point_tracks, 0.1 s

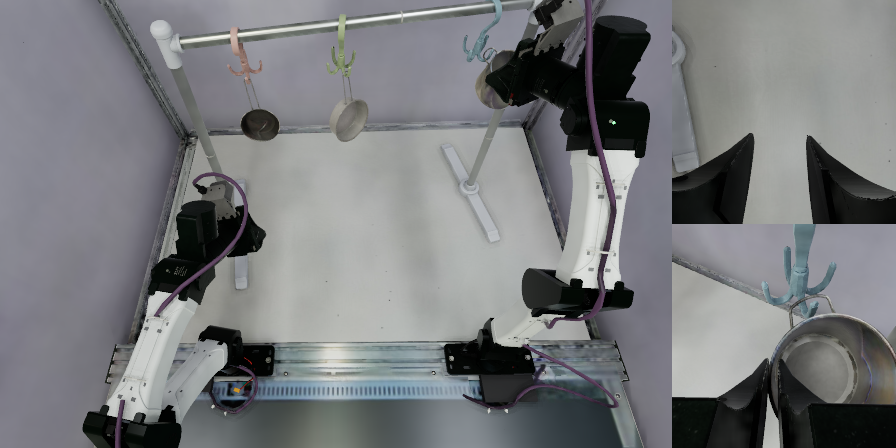R 283 -266 678, -46 -63 63, 88 -39 26, 7. L -186 21 863, 29 -41 87, 92 -13 -36, 38. Camera 973, -4 -49 -87
0: (549.2, 104.0, 0.603)
1: (488.7, 77.3, 0.675)
2: (500.2, 72.9, 0.682)
10: (225.4, 258.8, 0.759)
11: (264.9, 231.5, 0.853)
12: (243.1, 234.5, 0.874)

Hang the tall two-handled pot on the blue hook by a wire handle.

0: (547.3, 104.0, 0.611)
1: (489.1, 77.9, 0.685)
2: (497.7, 74.9, 0.690)
10: (225.4, 258.9, 0.759)
11: (264.8, 231.5, 0.853)
12: (243.2, 234.5, 0.874)
